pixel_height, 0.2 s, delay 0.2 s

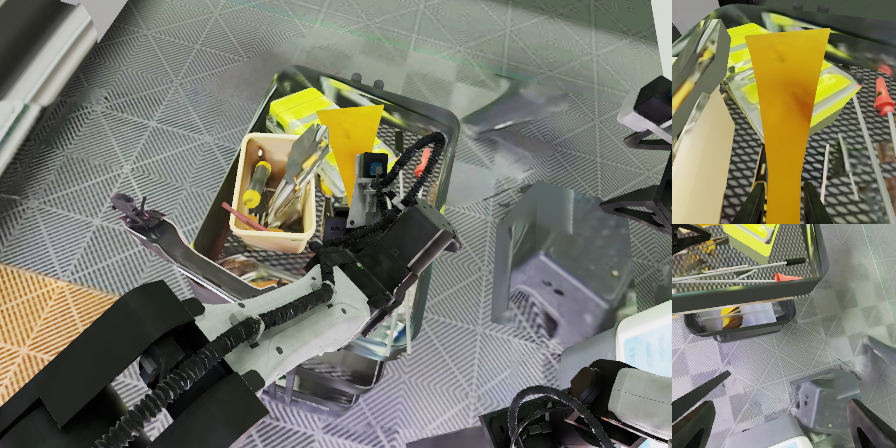R 393 410 310, -41 83 38, 46 -17 87, 93. L 100 567 324, -3 56 83, 100 1 3, 27. Camera 639, 12 88 47, 99 -13 0

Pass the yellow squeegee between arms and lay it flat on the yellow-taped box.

R625173229500500500501 L353214066500501500512
